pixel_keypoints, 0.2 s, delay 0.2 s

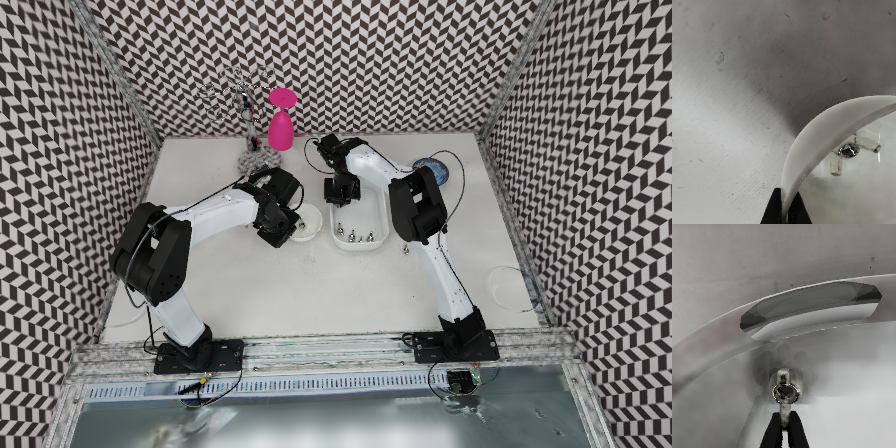R 11 -61 1058, -9 45 89, 100 3 9, 6. L -131 30 950, 17 33 93, 60 -78 17, 6. Camera 891, 1 -53 -85

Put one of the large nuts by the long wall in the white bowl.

R510426468501462470507462470 L437494500454513499450520501
